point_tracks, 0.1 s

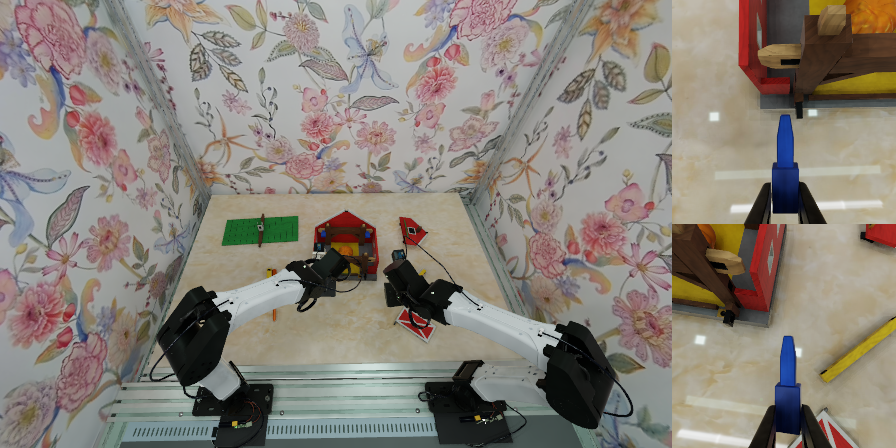R 177 190 841, -9 5 99, 99 -11 9, 16. L -51 181 860, 0 17 99, 100 3 0, 15. Camera 872, 1 -65 -76
0: (409.1, 295.4, 0.722)
1: (389.3, 288.3, 0.839)
2: (400.9, 286.7, 0.843)
10: (316.7, 284.9, 0.742)
11: (324.9, 283.2, 0.860)
12: (313.5, 282.8, 0.860)

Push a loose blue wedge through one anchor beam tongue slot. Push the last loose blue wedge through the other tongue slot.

0: (405.2, 289.8, 0.718)
1: (389.4, 280.8, 0.838)
2: (396.0, 280.7, 0.839)
10: (318.4, 280.7, 0.748)
11: (324.3, 278.0, 0.867)
12: (317.8, 277.9, 0.867)
